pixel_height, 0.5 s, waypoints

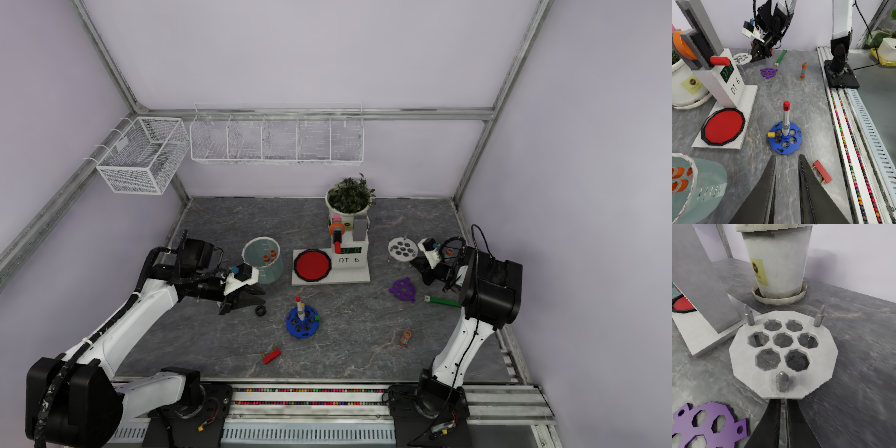R 268 842 543, -66 40 64, 71 5 70, 7. L -194 694 339, 86 51 6, 7 0 -100, 20. Camera 886, 0 77 64, 100 0 0

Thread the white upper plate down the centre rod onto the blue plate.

R402269126505509498493 L260297192500500500499
